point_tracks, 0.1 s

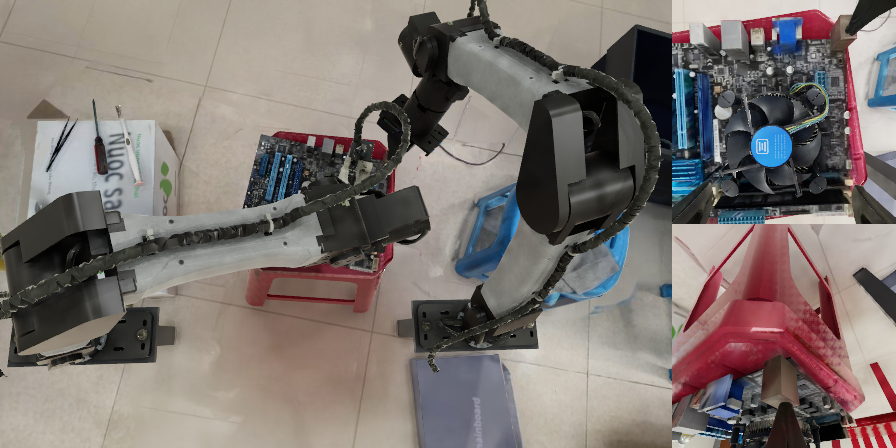R 99 -119 779, -30 47 83, 73 67 -11, 0. L 12 -17 703, 2 -18 98, 97 24 3, 93. Camera 1219, 10 -24 -97
0: (425.7, 107.8, 0.679)
1: (388.8, 151.3, 0.780)
2: (397.4, 158.9, 0.778)
10: (343.3, 227.1, 0.584)
11: (378.4, 221.6, 0.704)
12: (308.2, 204.3, 0.701)

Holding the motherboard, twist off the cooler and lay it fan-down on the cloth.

0: (422.5, 113.1, 0.695)
1: (387.1, 154.3, 0.797)
2: (395.6, 161.7, 0.795)
10: (340.6, 225.7, 0.594)
11: (374.5, 221.1, 0.715)
12: (305.1, 203.2, 0.710)
